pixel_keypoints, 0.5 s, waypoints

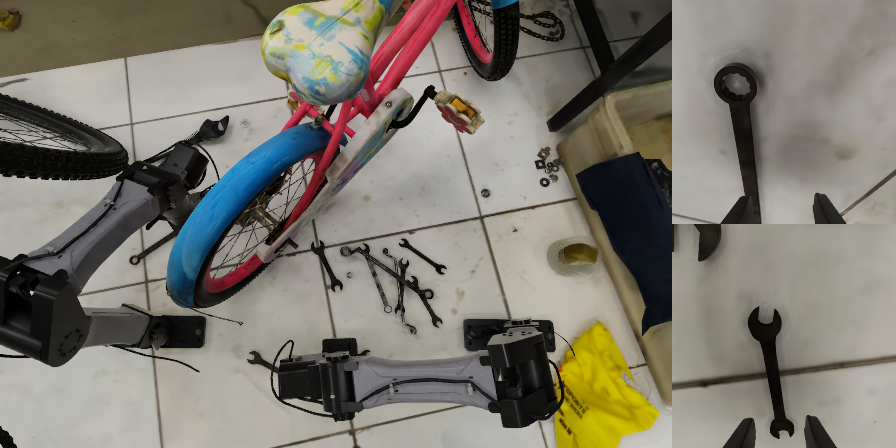R 10 285 786, 1 21 98, -4 -98 21, 31. L -318 2 842, -10 27 96, 61 78 -15, 38. Camera 881, 1 -21 -98

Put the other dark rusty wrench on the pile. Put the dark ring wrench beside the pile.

R505717500505723499504681501 L333470506349515499337489498
